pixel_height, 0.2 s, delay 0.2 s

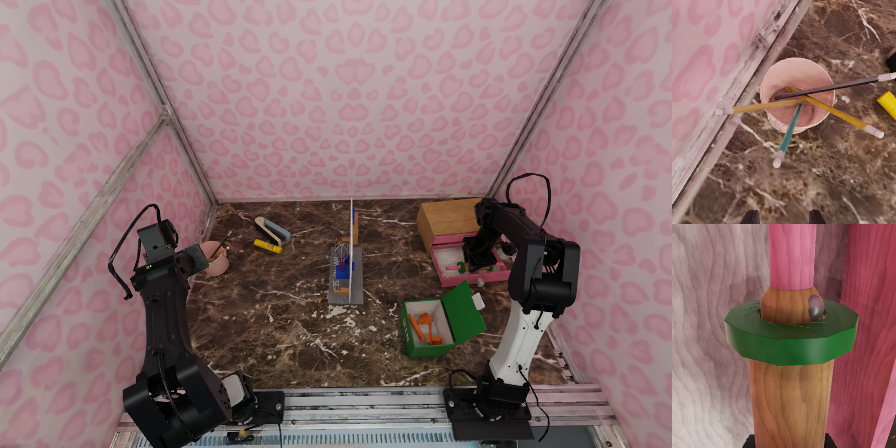R 419 810 491, -1 100 -5, 10 -5 -99, 27. L -400 656 419, -26 76 60, 88 -8 48, 26. Camera 873, -1 77 64, 100 2 0

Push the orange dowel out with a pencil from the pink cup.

R467267037504500500490 L196269184537496496499
